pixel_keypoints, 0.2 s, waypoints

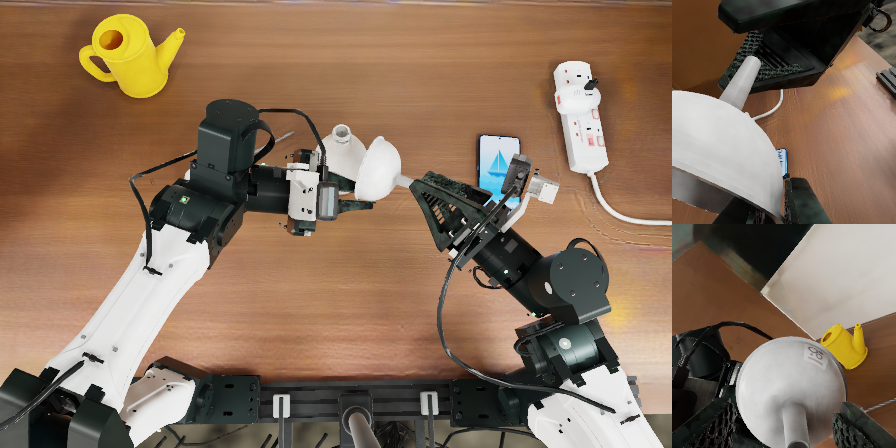R 111 -43 657, -72 -68 12, 40 -27 88, 43. L 34 -32 693, 97 8 21, -10 99 5, 6. Camera 929, 0 -30 -95

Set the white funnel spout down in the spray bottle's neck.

R687562503598477513617451511 L429429496523454506525431505
